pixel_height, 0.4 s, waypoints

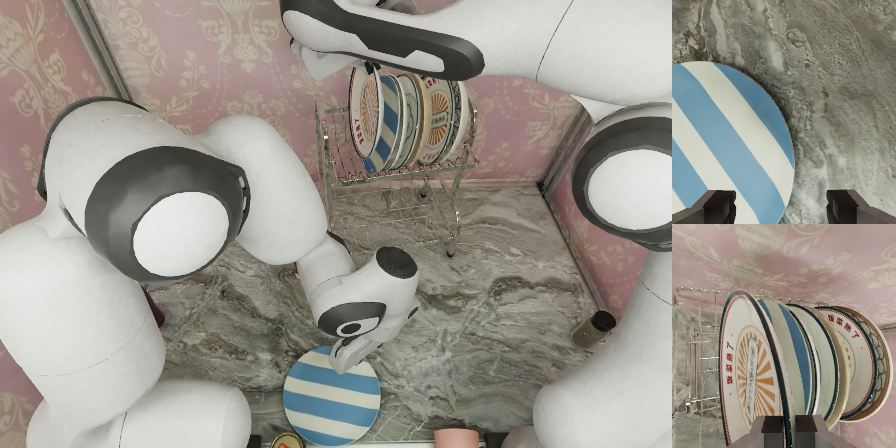R 62 362 671, 43 88 20, 88 -46 11, 6. L 61 795 326, -11 99 -10, 75 15 64, 50. Camera 871, -1 77 64, 100 1 0

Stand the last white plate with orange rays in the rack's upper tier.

R374062511502503499494 L369350076501501500501
